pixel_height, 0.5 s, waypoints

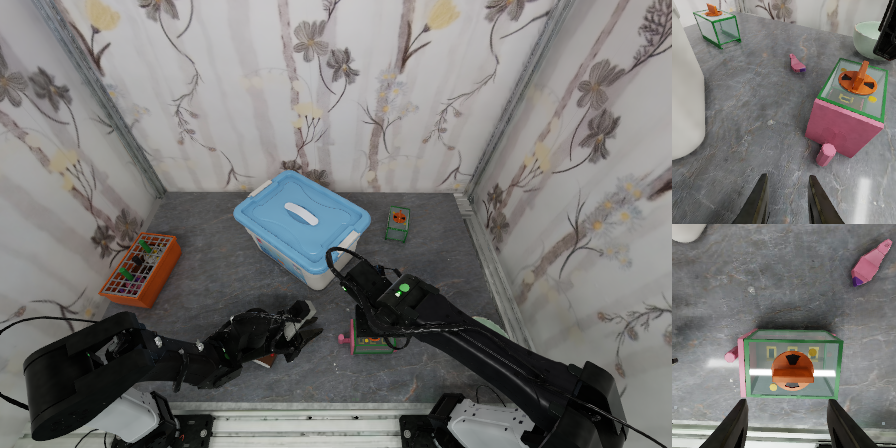R 93 668 251, -2 97 25, 100 2 3, 56. L -47 730 271, 81 41 42, 47 -3 -88, 29. Camera 803, 0 77 63, 100 -1 0

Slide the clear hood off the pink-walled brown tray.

R377324144502501498499 L325331079506510494499
